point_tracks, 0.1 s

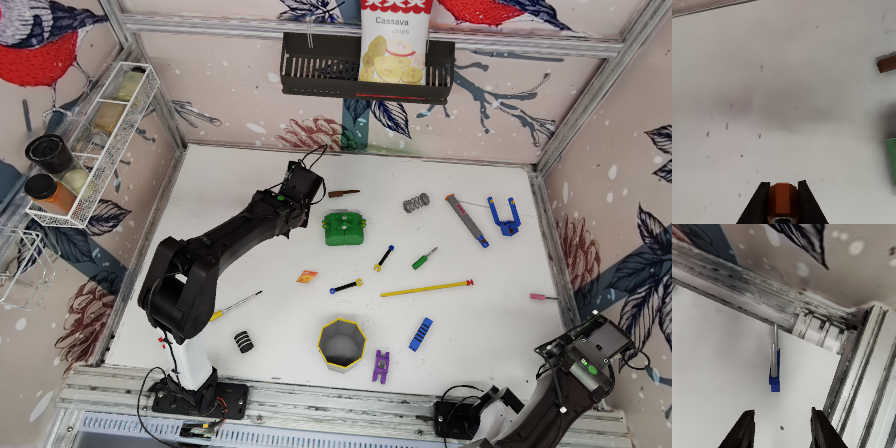R 487 297 796, 48 30 82, 34 81 -49, 34. L -129 -39 965, -19 -10 98, 97 16 21, 16. Camera 935, 1 -53 -85
0: (569.6, 366.1, 0.697)
1: (559.9, 353.1, 0.810)
2: (576.4, 378.7, 0.783)
10: (288.8, 212.1, 0.848)
11: (292.4, 210.0, 0.969)
12: (278.3, 207.6, 0.961)

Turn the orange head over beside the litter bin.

0: (569.6, 366.2, 0.697)
1: (560.0, 353.2, 0.809)
2: (576.3, 378.6, 0.783)
10: (294.2, 220.6, 0.830)
11: (295.8, 228.8, 0.949)
12: (288.2, 226.2, 0.947)
